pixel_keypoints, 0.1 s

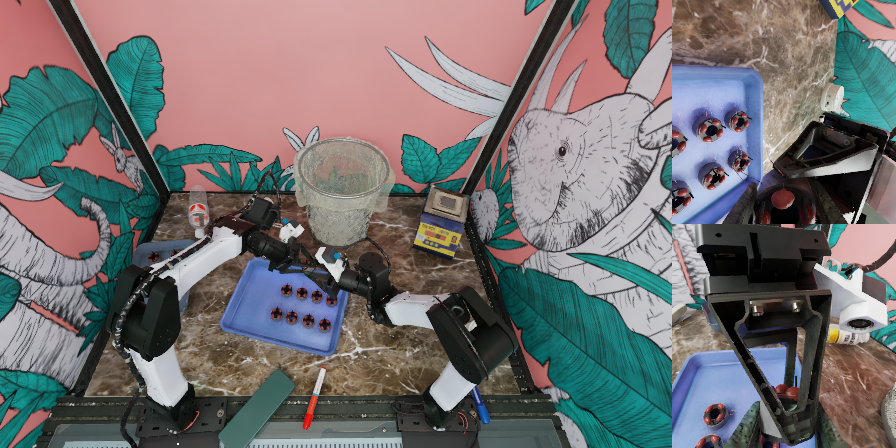R -65 119 849, -90 -23 37, 41 -73 55, 35. L -75 114 845, 76 45 47, 64 -42 -64, 35. Camera 900, 4 -63 -77

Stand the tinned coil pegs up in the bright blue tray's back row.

R517585499472575502479555495 L434536500477559506467566495
